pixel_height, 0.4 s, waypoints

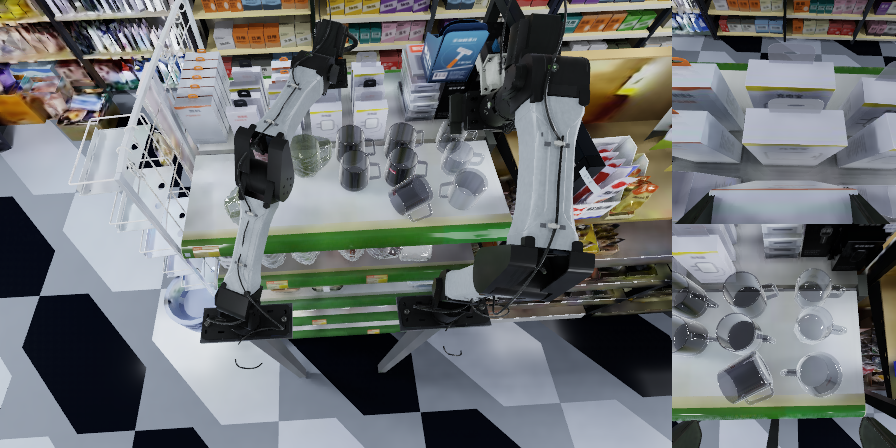R 265 509 496, -2 83 55, 100 -1 5, 92. L -41 638 784, -7 65 76, 100 0 9, 69. Camera 827, -1 88 47, 100 1 0

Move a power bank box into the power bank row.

R440096296513501503500 L324045298522501503494
